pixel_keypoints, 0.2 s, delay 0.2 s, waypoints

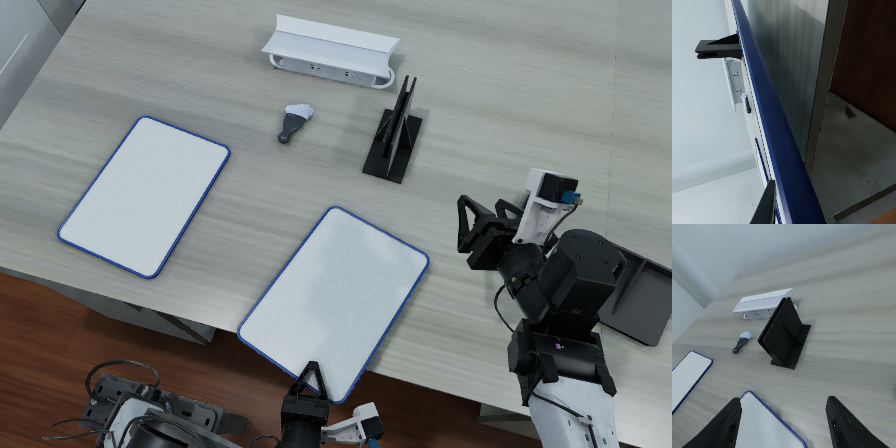R 203 -25 650, -24 -70 67, 92 7 39, 63. L -37 233 747, 12 -72 69, -8 69 72, 16. Camera 807, 0 -40 -92

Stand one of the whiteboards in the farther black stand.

R695626415629497428699500401 L465826442477709445478700460
